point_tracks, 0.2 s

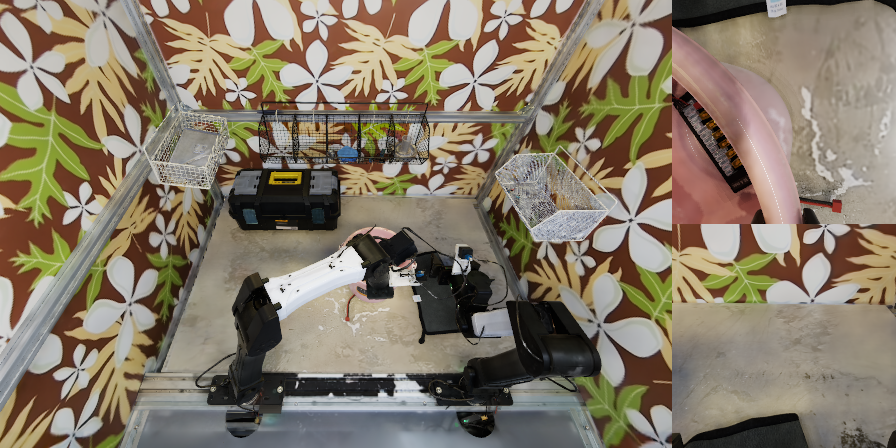R 367 109 893, 1 -63 78, 100 0 -2, 93. L 128 174 764, 24 46 86, -1 88 -47, 17. Camera 882, 0 -63 -78
0: (461.0, 287.2, 0.800)
1: (431.1, 257.3, 0.894)
2: (465.9, 257.4, 0.892)
10: (377.2, 273.6, 0.661)
11: (382.4, 293.2, 0.755)
12: (381.4, 280.1, 0.772)

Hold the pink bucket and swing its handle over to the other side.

0: (461.0, 287.2, 0.800)
1: (431.7, 257.3, 0.894)
2: (465.3, 257.4, 0.892)
10: (377.1, 273.0, 0.659)
11: (382.2, 289.5, 0.758)
12: (381.6, 282.4, 0.767)
